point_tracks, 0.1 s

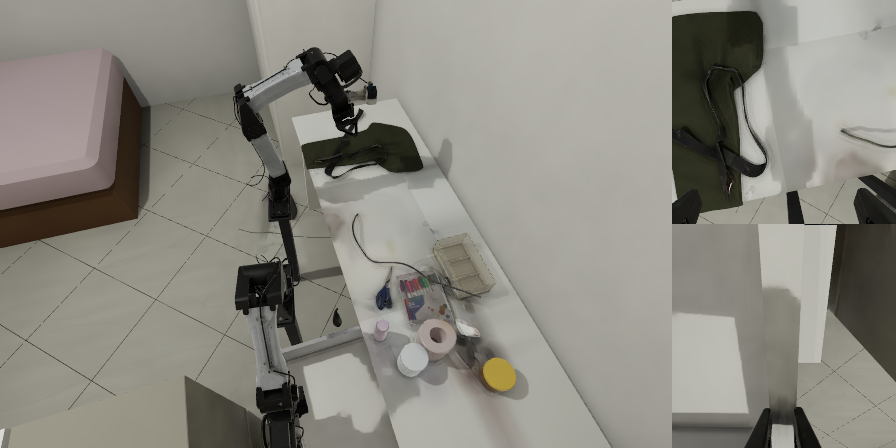R -124 502 938, 2 56 83, -96 25 -15, 16. L 55 -328 1136, 45 48 76, 9 82 -57, 95. Camera 1061, 0 -56 -83
0: (283.7, 404.0, 0.838)
1: (296.8, 407.5, 0.941)
2: (283.7, 412.0, 0.935)
10: (336.3, 96.1, 1.045)
11: (354.8, 135.6, 1.103)
12: (350.8, 112.6, 1.168)

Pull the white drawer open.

0: (268.9, 408.2, 0.838)
1: (280.2, 411.3, 0.940)
2: (272.1, 414.1, 0.936)
